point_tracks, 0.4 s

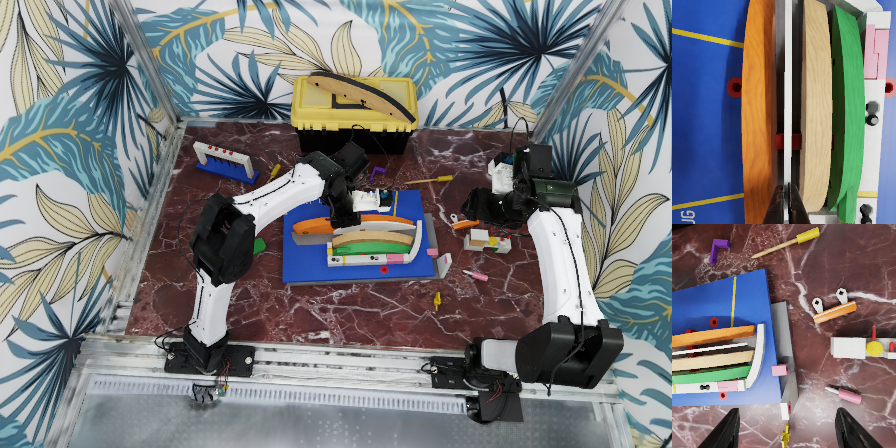R 311 -27 887, -19 6 98, 97 19 18, 60. L 45 -6 1005, 34 43 84, 4 88 -47, 3. Camera 979, 1 -50 -87
0: (511.5, 206.3, 0.770)
1: (461.2, 208.3, 0.880)
2: (494.0, 215.5, 0.894)
10: (338.2, 198.0, 0.905)
11: (354.4, 225.6, 1.000)
12: (353.8, 217.4, 1.011)

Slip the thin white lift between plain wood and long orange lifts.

0: (511.5, 206.2, 0.770)
1: (461.4, 208.3, 0.880)
2: (493.9, 215.4, 0.894)
10: (340.1, 195.8, 0.901)
11: (354.3, 224.8, 0.996)
12: (353.9, 217.8, 1.006)
